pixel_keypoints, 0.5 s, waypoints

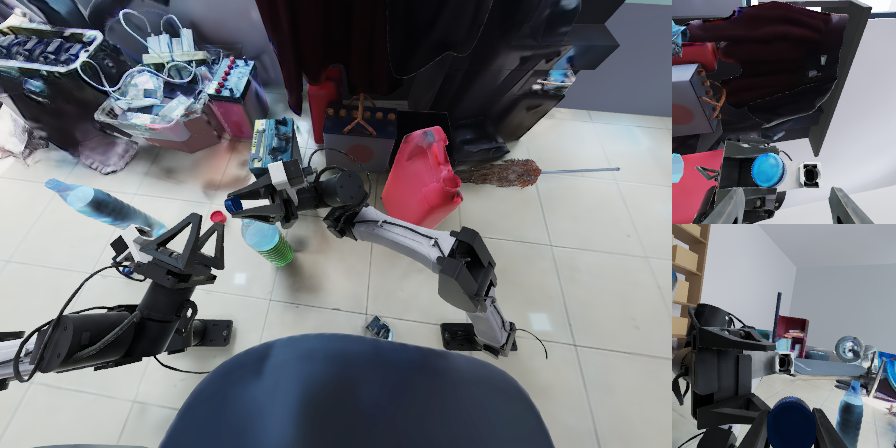R -168 -33 380, -86 17 -48, -30 -93 20, 29. L -209 3 355, 38 -91 17, -3 -20 -98, 57. Camera 725, -1 -38 -92

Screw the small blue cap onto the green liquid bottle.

R462459489398478464395442463 L334610503356496510384509496
